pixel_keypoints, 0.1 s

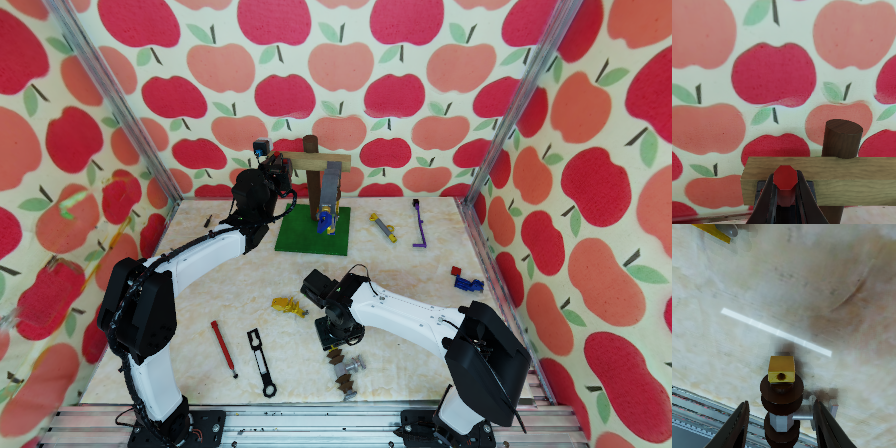R -3 291 703, -12 67 73, 93 -19 33, 48. L -157 -175 750, 9 -82 57, 100 6 -6, 14. Camera 798, 0 -65 -76

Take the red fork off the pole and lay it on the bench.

R505643500485681498512665502 L429445461443394465436394464
